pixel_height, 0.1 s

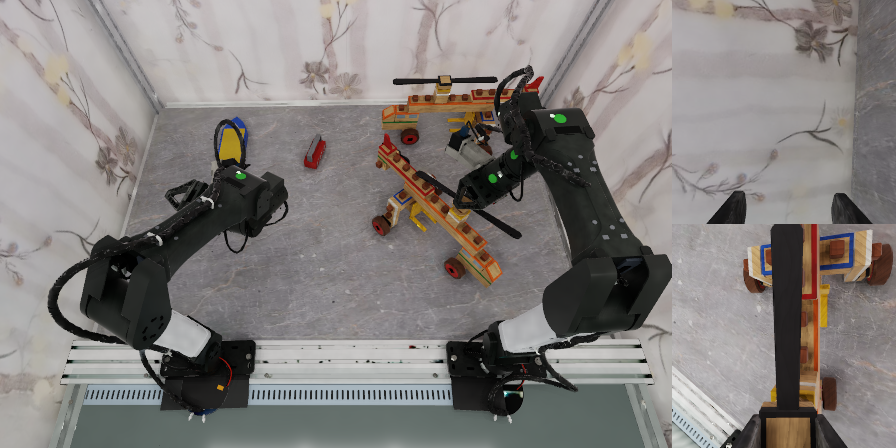R 242 666 401, -35 93 8, 78 25 57, 31. L -328 651 397, -88 26 39, 28 96 0, 49. Camera 879, -2 88 47, 100 2 0

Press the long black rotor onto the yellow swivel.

R464202211497499499469 L180201228500500500499
